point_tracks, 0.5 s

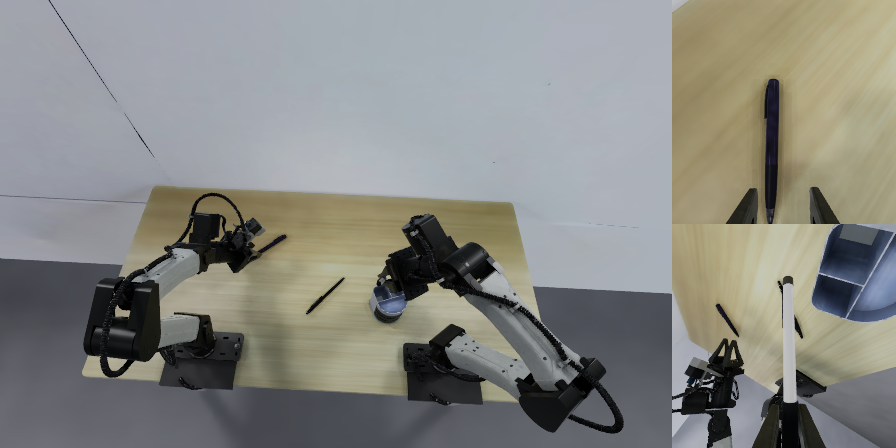R 110 124 809, -52 26 81, 34 94 -8, 13. L -236 77 1024, 52 4 85, 61 69 -40, 34. Camera 979, 1 -50 -86
0: (422.0, 270.1, 0.712)
1: (381.6, 271.5, 0.810)
2: (386.6, 285.1, 0.808)
10: (221.0, 252.1, 0.922)
11: (259.2, 257.6, 1.013)
12: (249.6, 244.2, 1.035)

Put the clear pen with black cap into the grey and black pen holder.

0: (449.2, 271.8, 0.710)
1: (397.9, 275.4, 0.789)
2: (398.7, 284.4, 0.783)
10: (221.0, 252.1, 0.921)
11: (259.1, 257.6, 1.013)
12: (249.5, 244.2, 1.034)
